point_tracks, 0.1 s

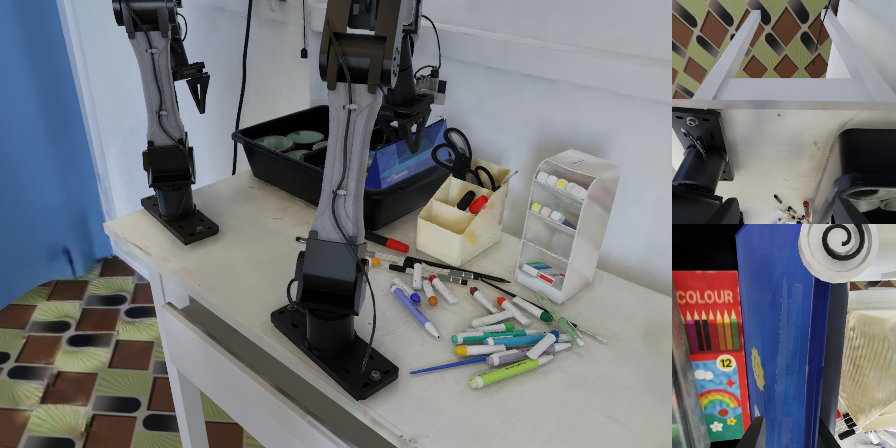R 130 -144 1034, 20 85 49, 69 23 -68, 27. L -307 -235 1179, 22 94 27, 70 -34 62, 58. Camera 530, 0 -87 -50
0: (397.7, 80.8, 0.975)
1: (397.5, 143.1, 1.050)
2: (417.8, 146.6, 1.018)
10: (171.0, 51.6, 1.146)
11: (204.1, 106.5, 1.203)
12: (171.5, 114.8, 1.155)

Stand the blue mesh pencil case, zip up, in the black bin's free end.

0: (399.2, 102.8, 0.997)
1: (398.9, 162.3, 1.071)
2: (414.6, 166.0, 1.046)
10: (171.0, 51.5, 1.146)
11: (204.2, 106.4, 1.203)
12: (171.4, 114.8, 1.154)
